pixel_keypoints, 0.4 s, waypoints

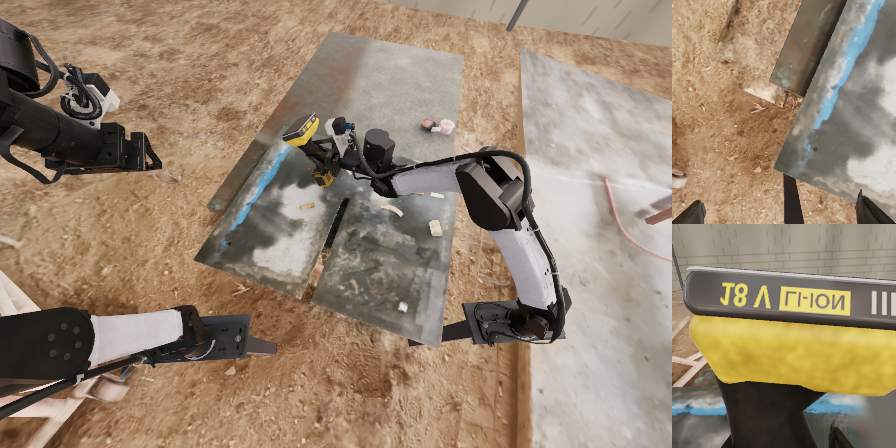R -63 -210 674, -93 -32 16, 36 -79 49, 44. L -369 -106 429, -5 7 100, 100 -7 5, 82. Camera 648, 2 -49 -87

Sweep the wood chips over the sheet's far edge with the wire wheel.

R531390566492376591495372561 L222369501328410501265415500
